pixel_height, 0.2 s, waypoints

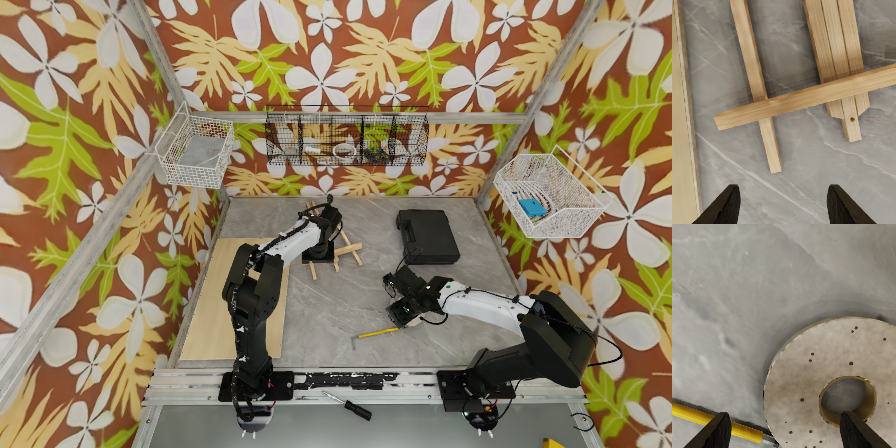R 210 850 338, -14 97 20, 83 0 56, 69. L -58 793 498, -7 97 21, 100 6 6, 56. Camera 880, 0 77 64, 100 -1 0

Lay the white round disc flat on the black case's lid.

R400314013498501499501 L316268103498520500499
